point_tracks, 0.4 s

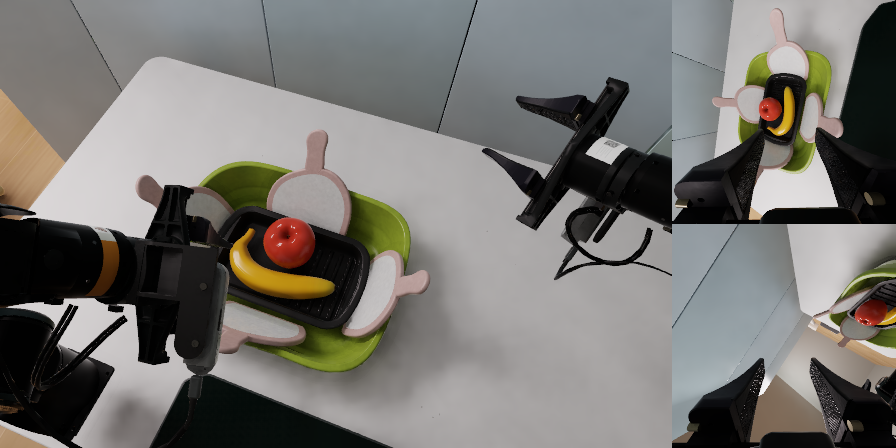R 195 -103 511, -64 -49 59, -50 85 17, 58. L -130 56 494, 39 14 91, -11 99 -11, 60. Camera 700, 0 -47 -88
0: (620.3, 178.1, 0.441)
1: (531.5, 100.0, 0.505)
2: (492.2, 161.8, 0.518)
10: (124.7, 270.2, 0.385)
11: (210.0, 313.4, 0.490)
12: (220.5, 239.2, 0.499)

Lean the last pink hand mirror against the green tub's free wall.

0: (620.2, 178.1, 0.441)
1: (531.7, 99.6, 0.505)
2: (491.9, 162.1, 0.518)
10: (137.9, 224.0, 0.381)
11: (225.2, 272.0, 0.487)
12: (224.0, 197.7, 0.497)
